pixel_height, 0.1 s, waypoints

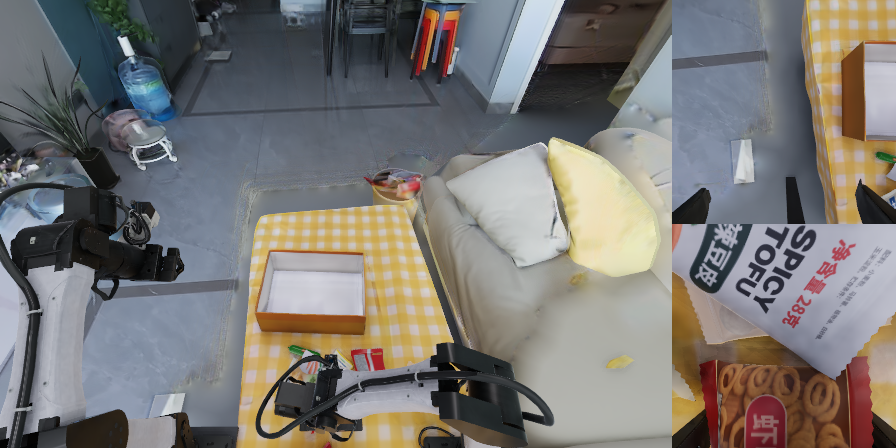R -14 836 178, 0 99 14, 100 0 2, 85. L -369 542 383, 2 87 48, 100 -1 -2, 92. Camera 859, 0 73 68, 100 0 0

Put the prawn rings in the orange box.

R330415025500500501499
